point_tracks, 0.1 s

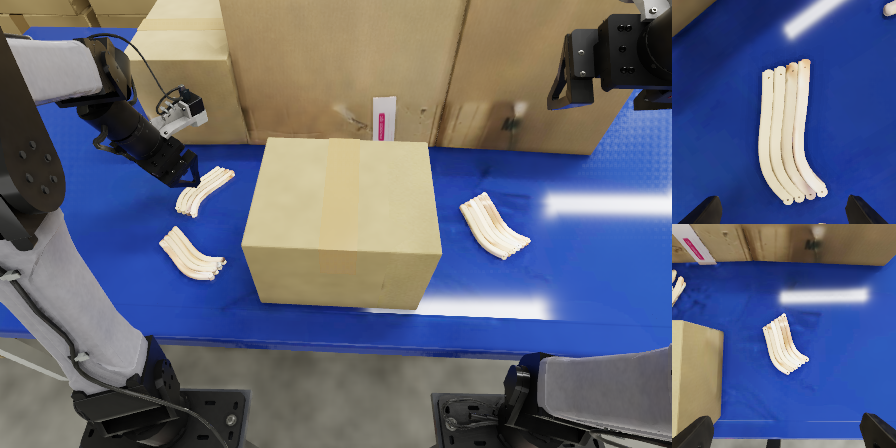R 286 -136 400, 2 12 99, 100 3 -3, 92. L -282 -95 666, 19 34 92, 81 48 -34, 77. Camera 556, -1 -59 -80
0: (708.9, 25.4, 0.281)
1: (548.0, 97.0, 0.402)
2: (653.4, 99.0, 0.399)
10: (133.1, 133.3, 0.556)
11: (197.5, 183.1, 0.650)
12: (161.8, 159.7, 0.683)

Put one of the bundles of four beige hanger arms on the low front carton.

10: (135.0, 137.2, 0.562)
11: (199.6, 186.3, 0.653)
12: (165.8, 163.0, 0.689)
